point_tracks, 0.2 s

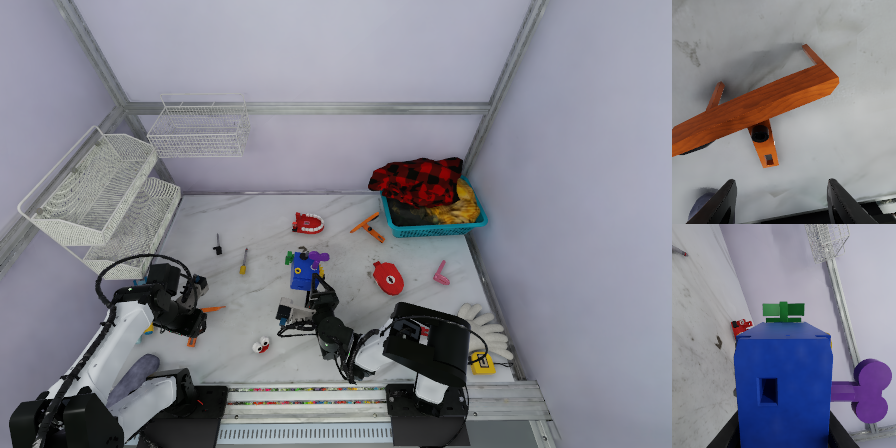R -61 157 781, -30 -74 61, 30 -68 -67, 47. L -393 277 793, 0 52 85, 97 21 -14, 61. Camera 883, 1 -62 -79
0: (325.9, 324.8, 0.709)
1: (310.4, 289.0, 0.804)
2: (316.6, 275.6, 0.759)
10: (170.6, 314.1, 0.691)
11: (205.7, 329.5, 0.788)
12: (178.8, 321.7, 0.799)

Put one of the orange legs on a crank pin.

0: (325.9, 324.8, 0.709)
1: (312.5, 284.6, 0.788)
2: (314.4, 280.5, 0.775)
10: (170.0, 317.2, 0.694)
11: (202.7, 330.8, 0.795)
12: (175.2, 322.3, 0.802)
